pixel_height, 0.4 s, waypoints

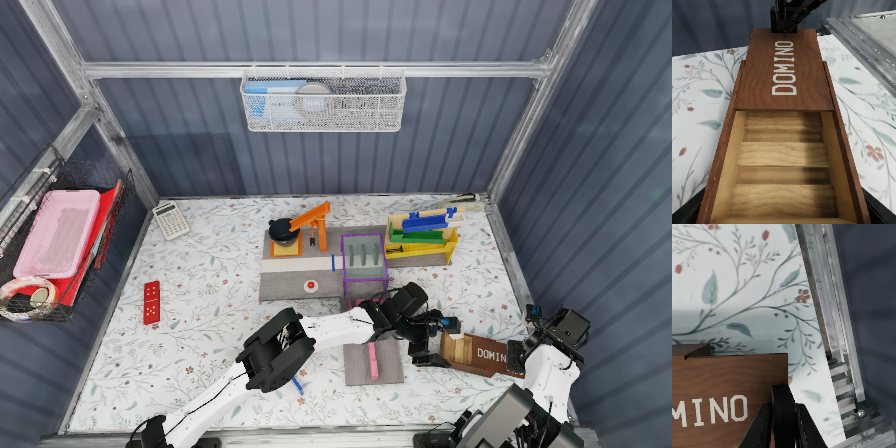R 428 858 288, 25 93 27, 95 -18 -26, 15. L 264 898 335, 83 51 -21, -25 1 -97, 80. Camera 925, -1 78 63, 100 1 0

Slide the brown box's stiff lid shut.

R503357066500504503499 L447347032500500500459
